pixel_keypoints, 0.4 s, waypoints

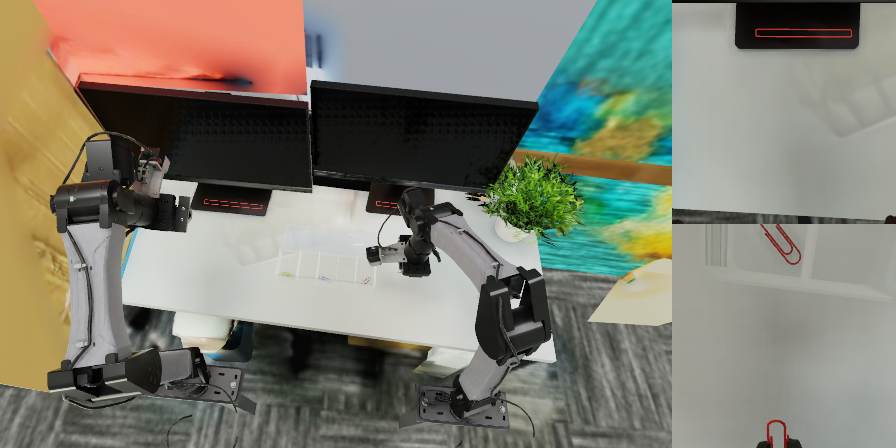R 176 115 968, -11 52 85, -2 -85 52, 8. L -345 -23 770, 0 3 100, 100 9 0, 91. Camera 966, 2 -51 -86

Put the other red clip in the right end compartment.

R565537467547570476548559471 L300477500360487500303480500
